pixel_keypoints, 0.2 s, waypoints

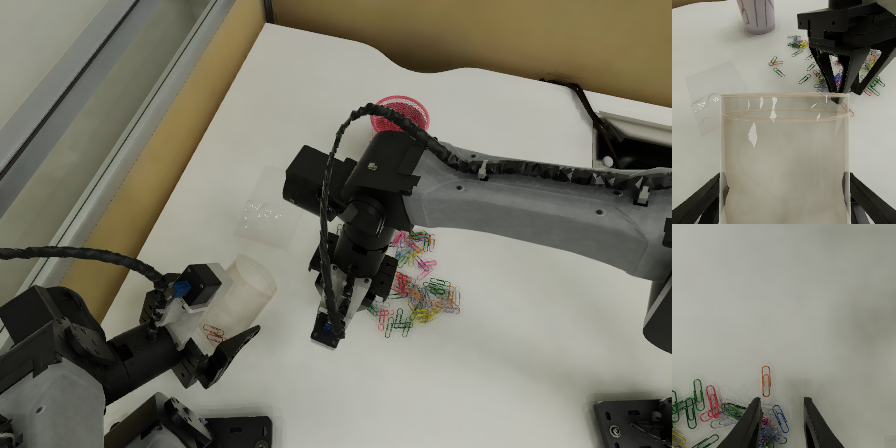R 5 108 554, -22 70 68, -93 -37 8, 32. L -133 105 511, 60 -27 75, 67 68 -30, 83. Camera 592, 2 -44 -90

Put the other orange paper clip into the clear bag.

R531537511533635505495613512 L305697499419668502373582499
